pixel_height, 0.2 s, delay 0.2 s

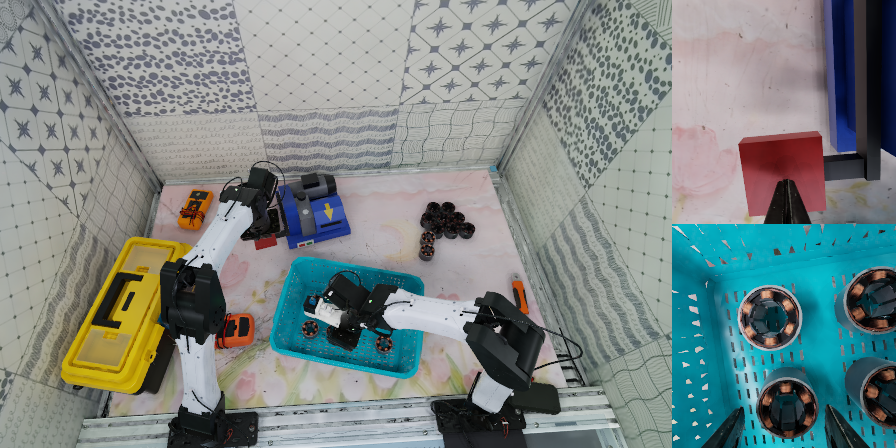R -8 942 307, -37 93 6, 33 7 94, 55. L -209 881 562, -6 96 29, 98 1 19, 2. Camera 995, -1 83 56, 100 1 0

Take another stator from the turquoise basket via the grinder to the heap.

R335332040501500504499 L263233114500500500499
